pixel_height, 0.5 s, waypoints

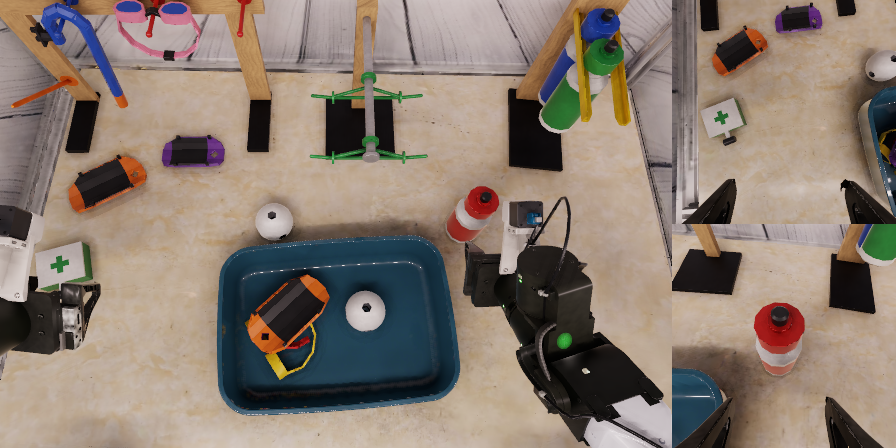R 227 621 185, -3 64 77, 100 -1 4, 67. L -329 530 107, 6 84 54, 99 0 -10, 79. Camera 754, 0 94 34, 100 0 0

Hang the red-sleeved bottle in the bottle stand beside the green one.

R498231163513501504501 L060289223501500500501
